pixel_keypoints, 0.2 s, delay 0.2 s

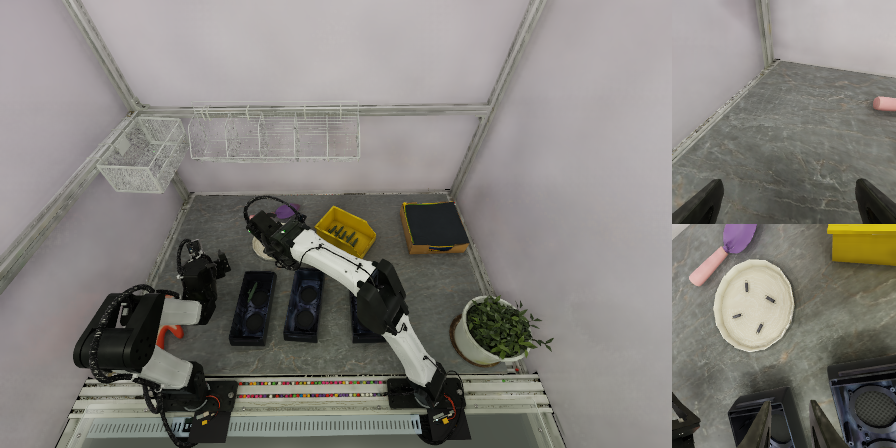R -155 85 866, -13 16 98, 90 43 5, 29. L -429 111 919, -39 -48 79, 92 -29 27, 92. Camera 877, -1 -63 -78

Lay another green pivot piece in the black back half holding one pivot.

R488500567481509561497520552 L371585500
